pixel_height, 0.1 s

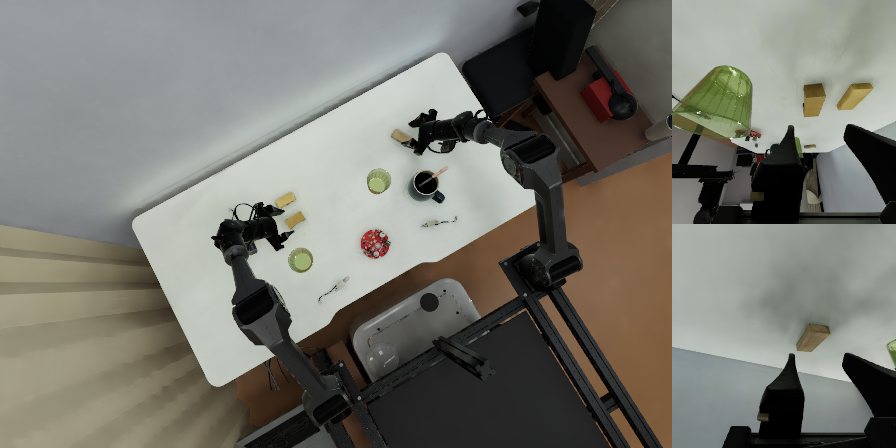R 229 1205 457, -54 82 20, -35 0 -94, 62. L -151 1174 175, 52 81 26, -45 0 89, 62. Camera 1258, 0 99 15, 100 0 0

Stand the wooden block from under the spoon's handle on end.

R410135053 L285222076500498501499
